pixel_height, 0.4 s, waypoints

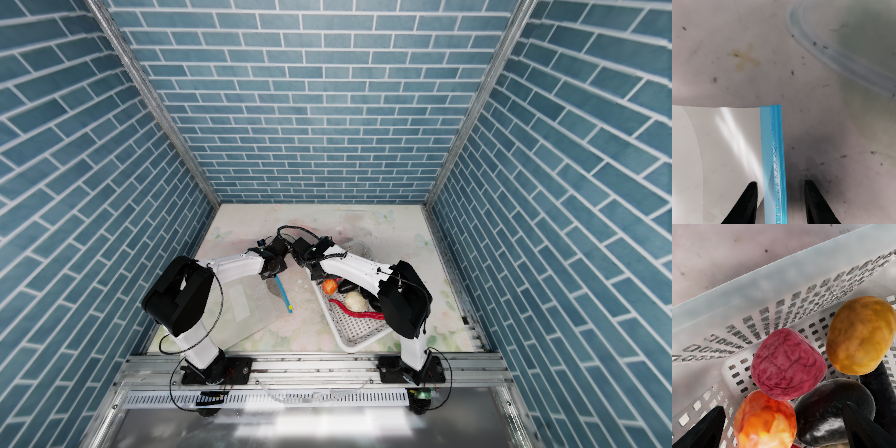R -13 705 356, 19 91 36, 98 -21 2, 81. L -262 784 410, -24 88 40, 86 0 51, 35. Camera 801, 0 77 64, 100 -1 0

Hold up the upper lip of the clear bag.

R331271096500500500499 L273267017500500500499
